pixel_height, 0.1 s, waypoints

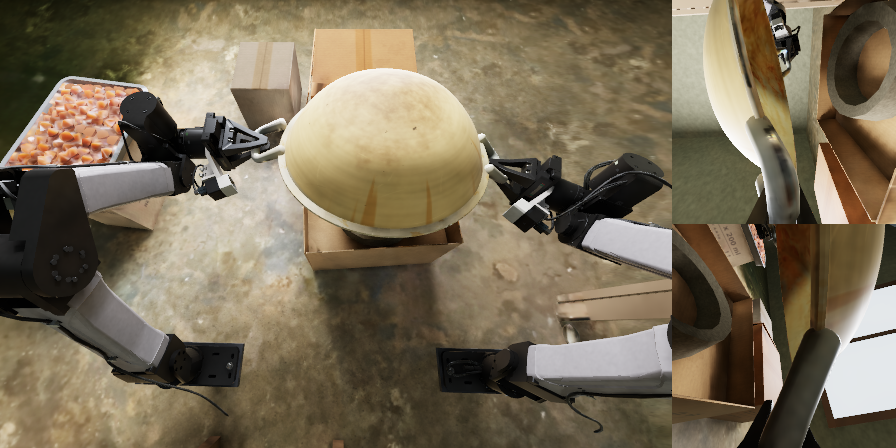R 297 436 275, -87 0 49, 13 -96 23, 12. L -148 418 319, 100 2 0, -2 100 2, 12. Camera 762, -1 94 34, 100 1 0

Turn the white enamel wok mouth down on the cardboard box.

R486169297525505484488 L268146317524487502488
